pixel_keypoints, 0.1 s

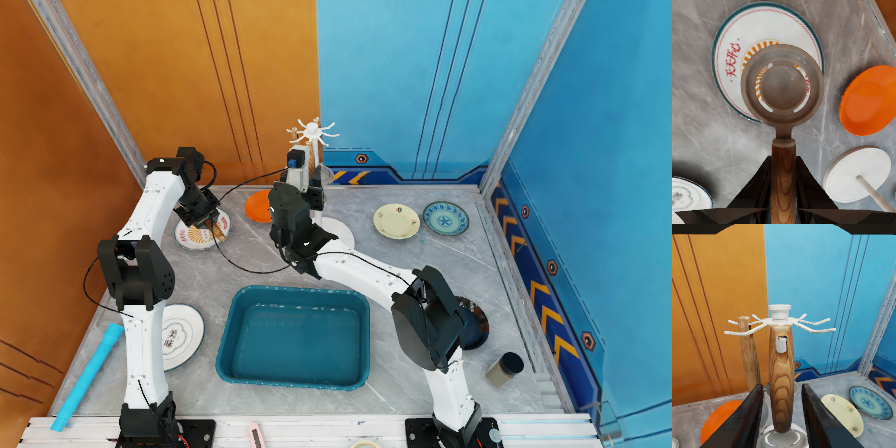R -60 -123 774, 21 -79 58, 98 16 -14, 39. L -355 -3 974, 3 47 88, 75 -59 29, 23. Camera 868, 0 -64 -77

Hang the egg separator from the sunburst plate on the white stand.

R458484506460420508488426506 L361464466391491465381503471
